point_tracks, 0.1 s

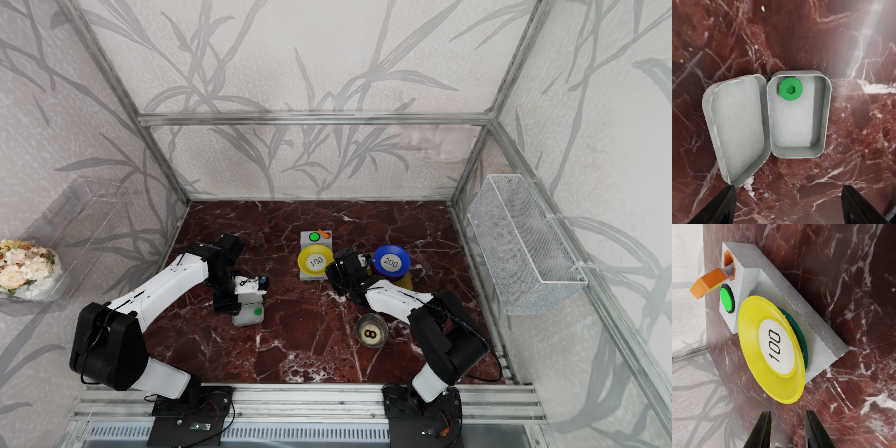R -19 153 922, -43 -6 90, 38 89 23, 24. L -303 230 854, 0 64 77, 18 76 -62, 69. Camera 905, -1 -63 -78
0: (347.4, 280.0, 0.814)
1: (327.6, 265.5, 0.917)
2: (332.9, 277.2, 0.927)
10: (222.2, 281.7, 0.761)
11: (234.1, 315.2, 0.826)
12: (235.2, 287.6, 0.882)

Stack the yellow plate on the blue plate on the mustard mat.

0: (346.9, 280.4, 0.819)
1: (327.8, 267.2, 0.923)
2: (331.9, 276.4, 0.931)
10: (222.2, 281.7, 0.761)
11: (234.0, 315.4, 0.826)
12: (235.2, 287.4, 0.882)
